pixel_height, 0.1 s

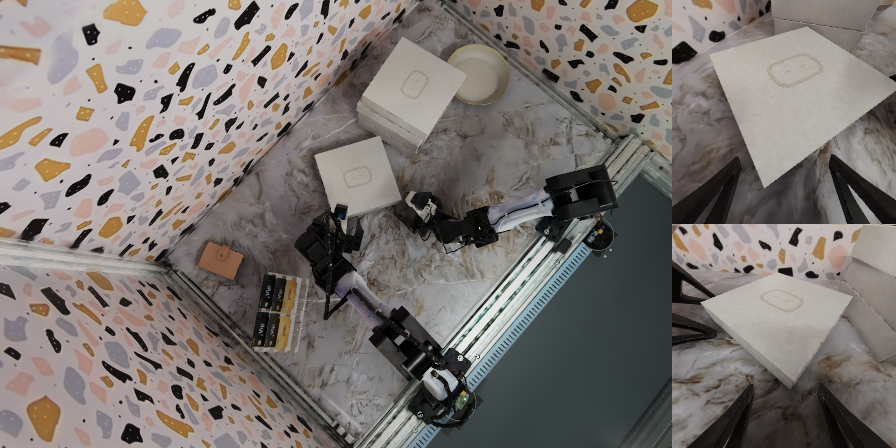R 190 1133 238, -75 43 50, 55 -2 84, 66. L 14 1135 198, 20 59 78, 97 -2 -23, 91. Camera 1164, 0 99 16, 100 0 0

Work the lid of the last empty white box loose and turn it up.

R401205033499497502499 L341220029500500500501
